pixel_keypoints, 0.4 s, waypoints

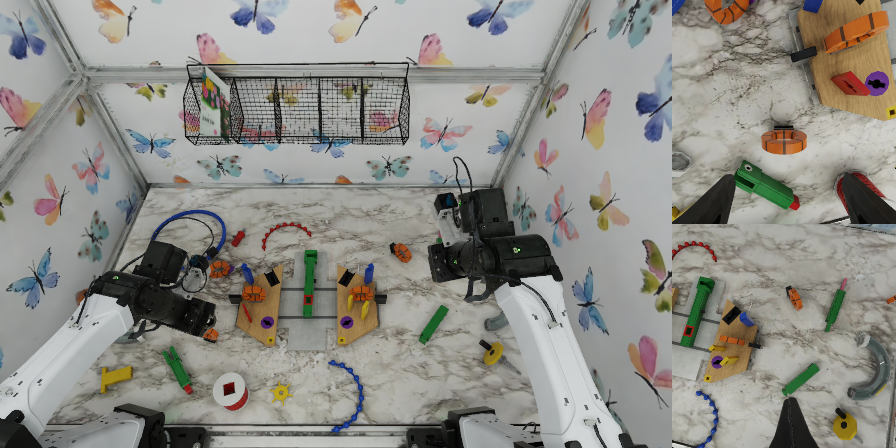R 203 68 719, -12 10 99, 98 -17 14, 0. L -304 200 802, 11 39 91, 95 23 -21, 79. Camera 883, 0 -63 -78

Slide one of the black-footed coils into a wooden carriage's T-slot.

R634554500599555501609552500 L335635523383662519341641519
